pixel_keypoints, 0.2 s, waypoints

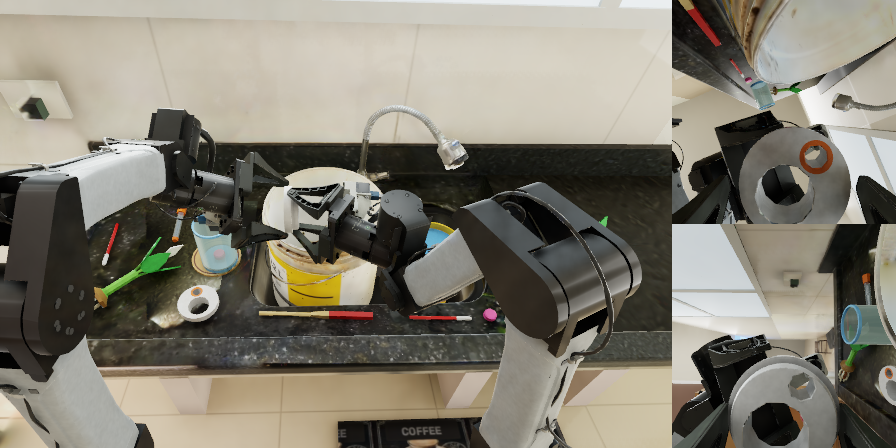R -66 -20 670, -89 -36 29, -5 70 71, 76. L -89 -26 666, 85 18 50, -4 -92 39, 92. Camera 702, 4 -70 -71

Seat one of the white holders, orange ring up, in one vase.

R526523500459451504460510497 L376453504449431509449527503
